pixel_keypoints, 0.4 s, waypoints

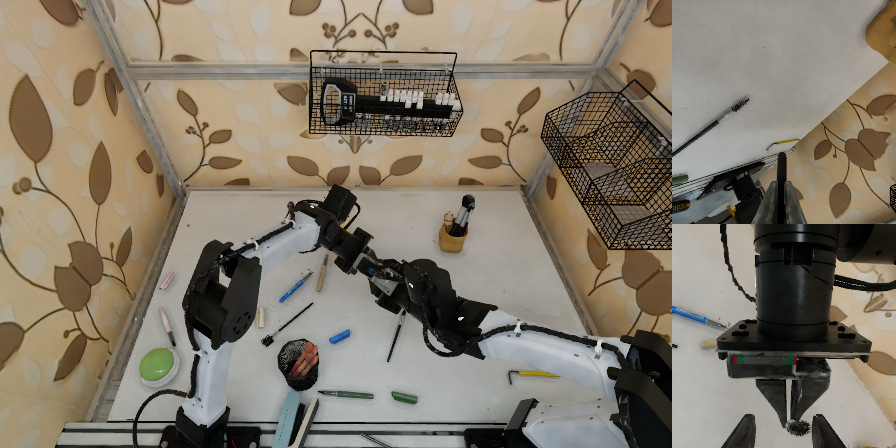R 88 100 792, -48 -33 81, 55 -84 -1, 36. L 99 100 867, 74 49 47, 56 -83 -1, 6. Camera 857, -1 -66 -75

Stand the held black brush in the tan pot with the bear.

R575601501533572499543549500 L505527500543558500539567500
